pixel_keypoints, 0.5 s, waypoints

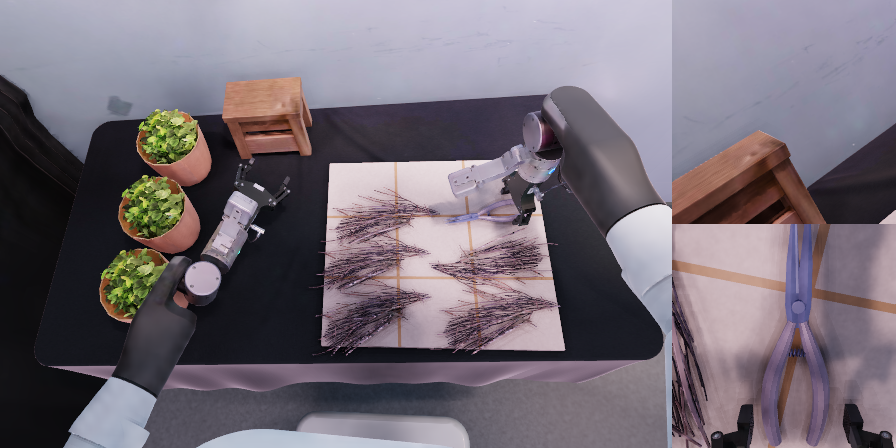R 354 -39 892, 9 41 91, -16 -90 42, 63. L -137 -99 890, 38 -80 47, 87 48 11, 70. Camera 866, -10 -41 -91

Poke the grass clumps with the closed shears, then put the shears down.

R691432513676484525672468498
